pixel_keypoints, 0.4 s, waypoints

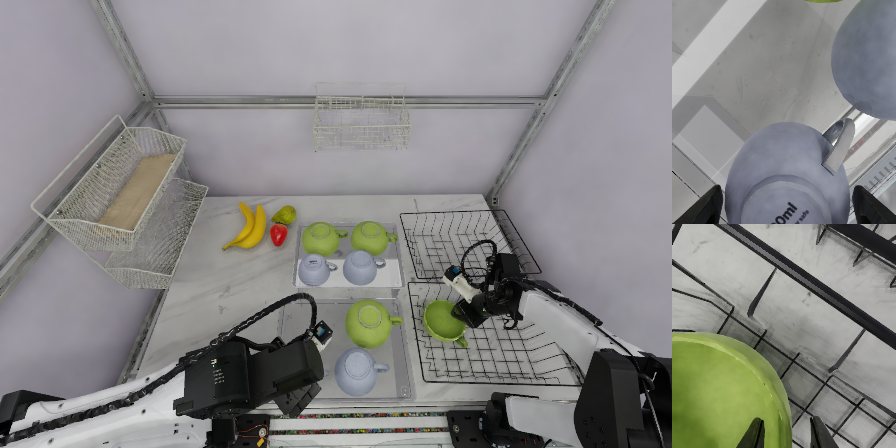R 336 240 779, -23 41 88, 83 -39 40, 29. L -76 294 567, 23 36 90, 69 59 -42, 77. Camera 796, 1 -64 -76

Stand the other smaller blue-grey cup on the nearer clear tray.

R652620500620634507624628492 L436730499480753493446686504
